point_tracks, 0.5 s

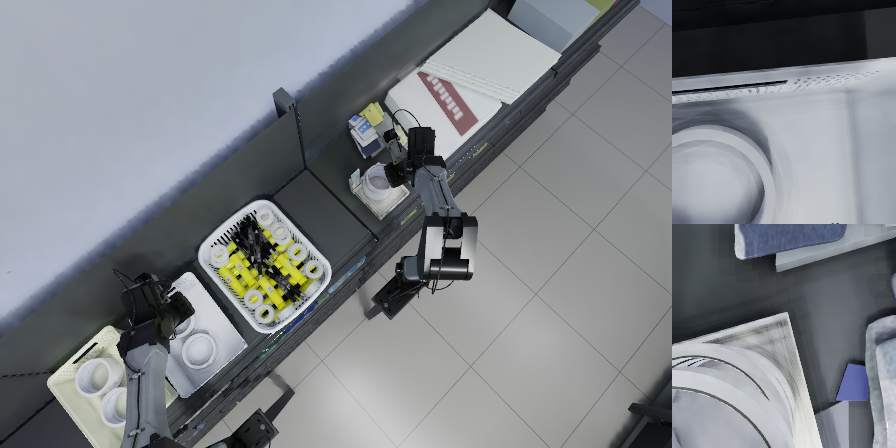R 167 -155 1095, -23 -11 97, 89 -43 16, 9. L -405 210 963, -15 -5 99, 81 -58 10, 35. Camera 1083, 0 -30 -95
0: (410.5, 169.6, 0.979)
1: (389.0, 172.7, 1.093)
2: (397.5, 168.8, 1.097)
10: (164.3, 319.8, 0.845)
11: (187.3, 299.3, 0.966)
12: (169.0, 312.3, 0.960)

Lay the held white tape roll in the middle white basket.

0: (398.3, 170.5, 0.916)
1: (363.0, 180.6, 1.005)
2: (368.1, 178.9, 1.017)
10: (163.0, 311.4, 0.793)
11: (199.3, 273.3, 0.886)
12: (189.1, 286.7, 0.911)
